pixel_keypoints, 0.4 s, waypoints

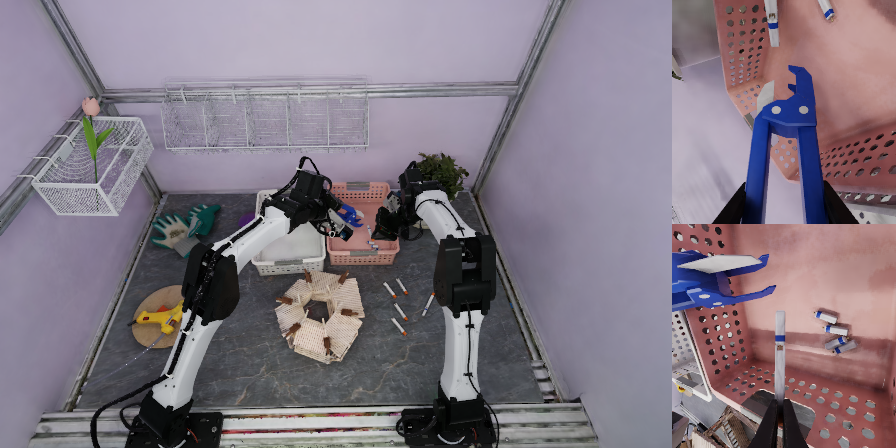R 112 35 978, -53 43 73, 83 42 36, 6. L 1 -45 1008, 50 -6 87, -58 72 38, 47. Camera 874, 0 -64 -77

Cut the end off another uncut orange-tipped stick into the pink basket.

R563491503533515503538520500 L478478500495488498506467502
